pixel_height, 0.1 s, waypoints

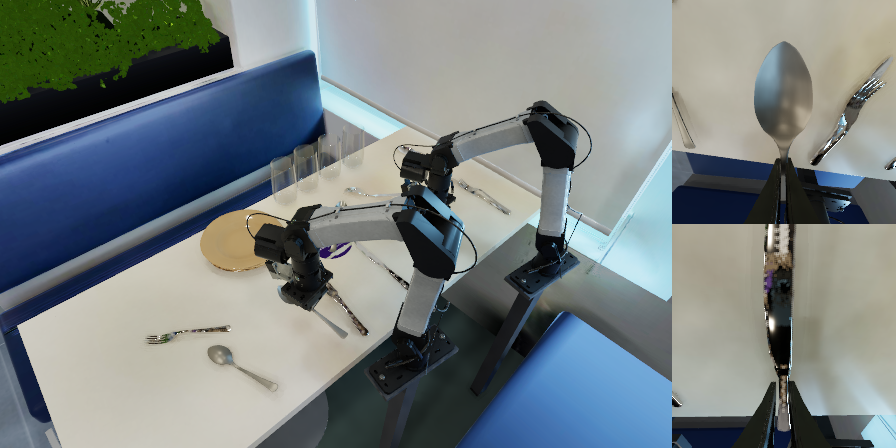R 274 853 855, 3 100 -1, 74 -1 67, 15. L -58 806 546, 1 100 -1, 61 1 79, 6. Camera 901, 0 71 71, 100 0 0

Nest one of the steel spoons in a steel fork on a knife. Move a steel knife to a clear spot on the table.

R432230034501503503485 L320301090500498500494
